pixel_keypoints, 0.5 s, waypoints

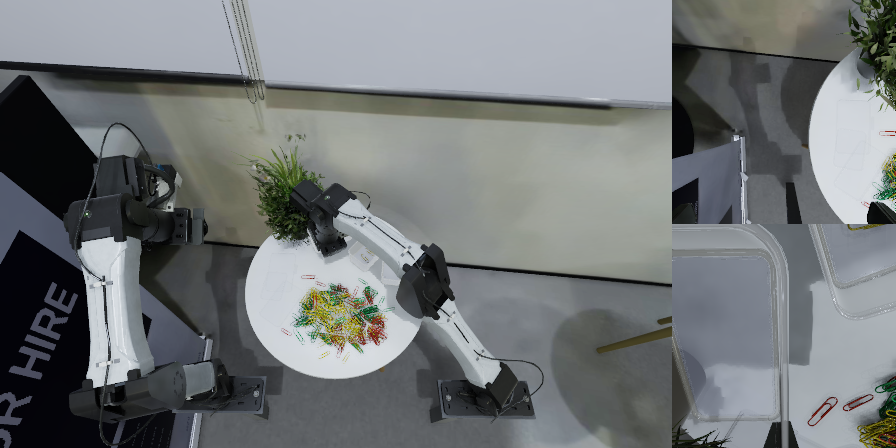R -27 60 956, -6 42 91, 43 83 -35, 2. L -315 10 732, 3 7 100, 100 -2 -3, 92. Camera 924, -2 -53 -84

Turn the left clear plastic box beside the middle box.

R490511520488534515491541518 L315501500374506500321508500
